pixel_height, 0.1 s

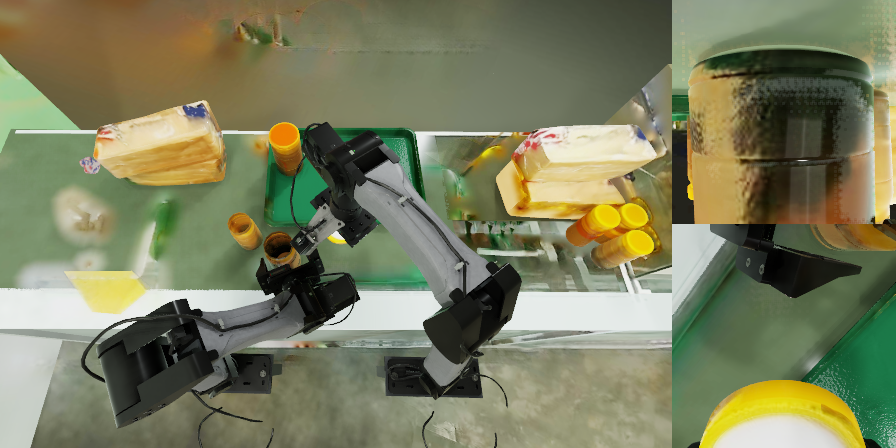R 21 628 260, -5 100 2, -66 -5 75, 69. L -106 736 230, -38 46 80, -91 -1 -42, 91. Camera 813, 2 92 39, 100 -2 0

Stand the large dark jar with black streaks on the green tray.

R341225185500500500459 L284255078500500500496
